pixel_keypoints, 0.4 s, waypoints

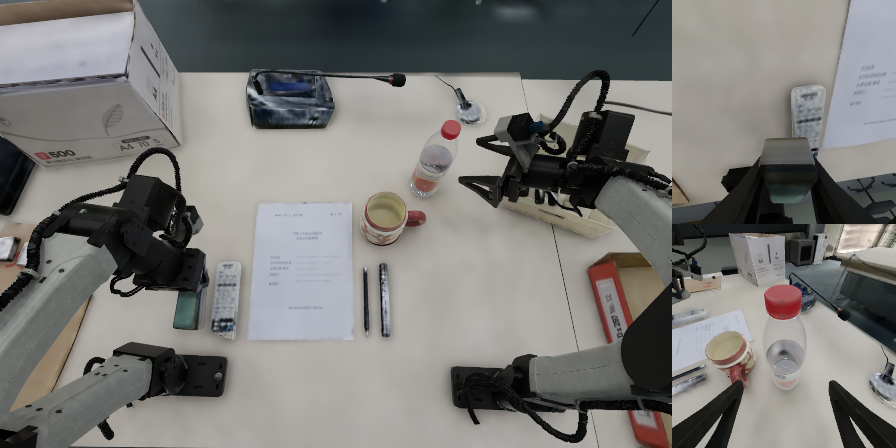R 253 -115 640, -80 -27 54, 48 -82 30, 87. L -263 104 642, 11 41 91, 99 3 -13, 43. Camera 728, 0 -34 -94

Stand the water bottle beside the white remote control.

R711425500627443498649373501 L322562569355601553344602541
